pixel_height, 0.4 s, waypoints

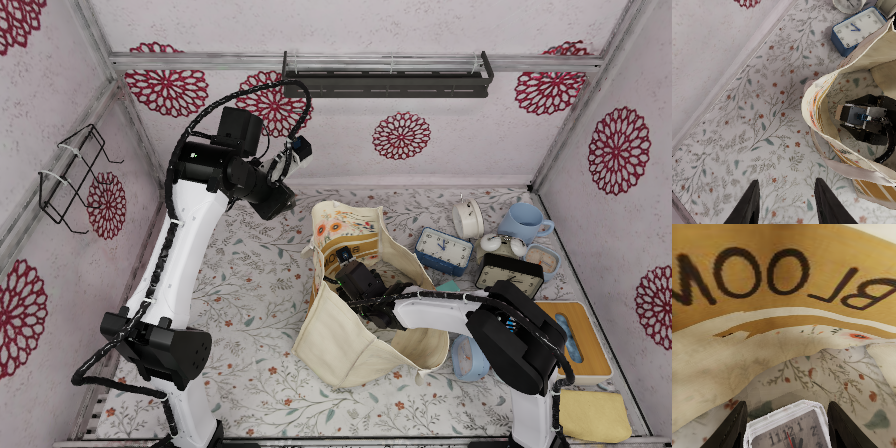R 53 841 502, -15 71 69, 89 -21 41, 58. L -100 557 529, 35 80 49, 64 18 -75, 41. Camera 891, 0 77 64, 100 0 0

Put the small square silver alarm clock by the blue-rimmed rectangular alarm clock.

R356287038499501500527 L283198334500500500501
